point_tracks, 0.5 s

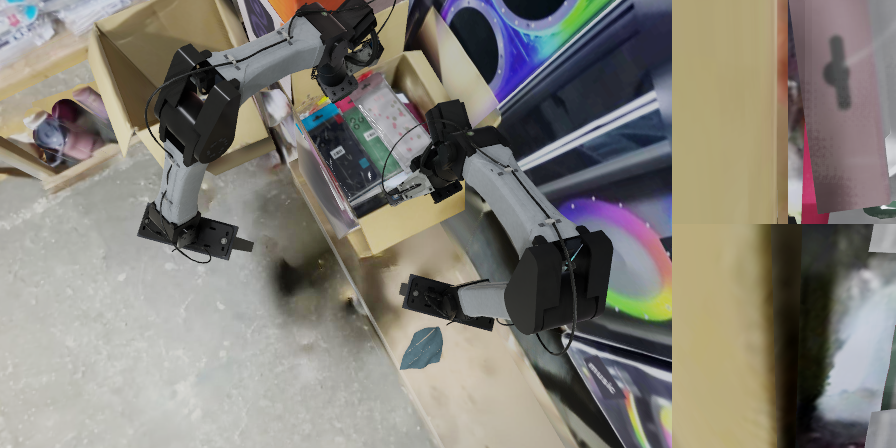R 194 -87 812, -10 14 99, -48 -88 7, 4. L 2 -304 823, 11 1 99, 52 85 -7, 4. Camera 1279, 4 -11 -99
0: (444.2, 169.5, 0.694)
1: (425.7, 189.5, 0.811)
2: (420.5, 180.3, 0.813)
10: (330.3, 65.9, 0.704)
11: (339.6, 93.8, 0.822)
12: (334.1, 85.2, 0.824)

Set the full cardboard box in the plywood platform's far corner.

0: (442.9, 161.9, 0.707)
1: (423.6, 178.7, 0.825)
2: (419.2, 171.1, 0.826)
10: (331.9, 57.3, 0.700)
11: (344.1, 80.2, 0.818)
12: (339.1, 72.9, 0.818)
